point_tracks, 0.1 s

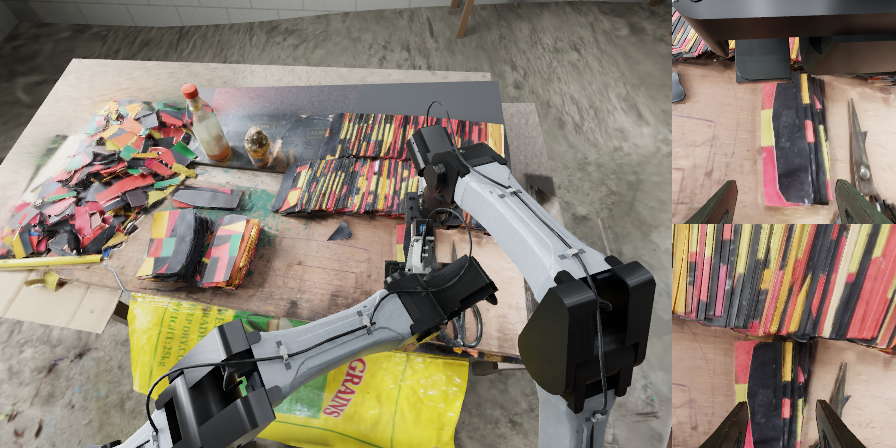R 183 -3 711, 7 30 95, 100 -3 -6, 49. L 152 85 664, 13 -23 96, 99 3 -12, 71. Camera 700, 0 -50 -87
0: (437.5, 201.3, 0.597)
1: (408.2, 223.0, 0.713)
2: (442.1, 222.1, 0.709)
10: (422.1, 295.2, 0.548)
11: (439.4, 269.4, 0.658)
12: (391.2, 267.3, 0.669)

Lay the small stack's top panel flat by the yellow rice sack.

0: (427.6, 207.7, 0.629)
1: (401.5, 227.4, 0.745)
2: (433.8, 227.3, 0.740)
10: (426.4, 299.9, 0.582)
11: (438.4, 271.4, 0.694)
12: (392.9, 271.5, 0.701)
